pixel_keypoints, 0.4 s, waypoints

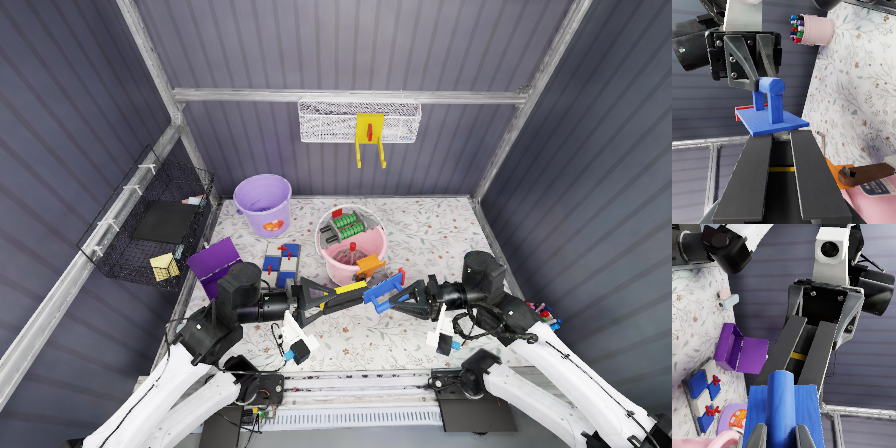R 131 173 603, -99 14 7, -14 -66 -73, 16. L -20 166 591, 95 0 32, -22 73 65, 56. Camera 878, 1 -64 -76

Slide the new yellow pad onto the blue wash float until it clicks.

R614611511559622489559615509 L436627515491623481493610524
